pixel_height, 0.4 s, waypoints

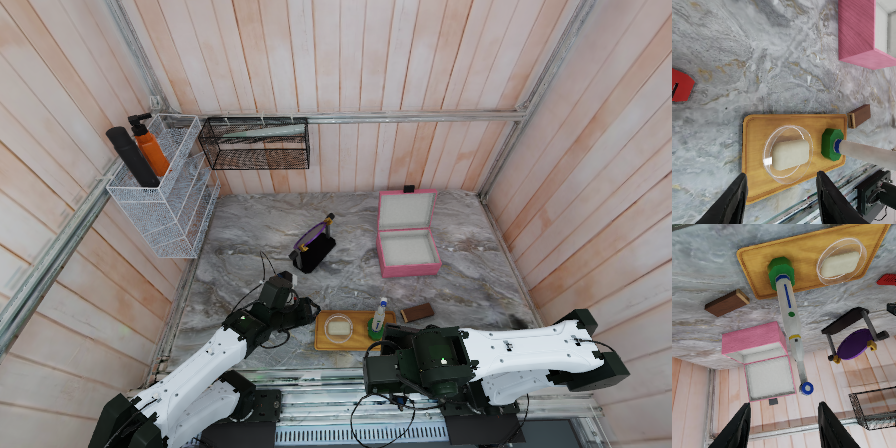R 133 651 220, -5 77 64, -98 -16 12, 48. L -77 784 321, 53 74 42, 80 -59 4, 49. Camera 895, -1 78 63, 100 1 0

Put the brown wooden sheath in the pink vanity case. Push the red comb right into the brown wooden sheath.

R410302289470501514505 L297306097469479499503
